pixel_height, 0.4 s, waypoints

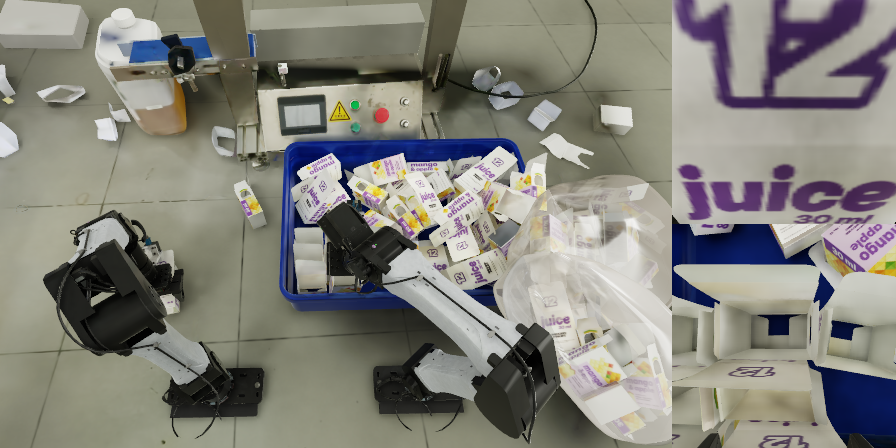R 44 722 323, -10 91 40, 100 8 5, 63. L -393 834 262, 6 96 -26, 98 0 22, 93. Camera 875, 2 87 49, 100 -2 0

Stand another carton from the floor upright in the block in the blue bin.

R349259153501500501506 L160301040500500500473
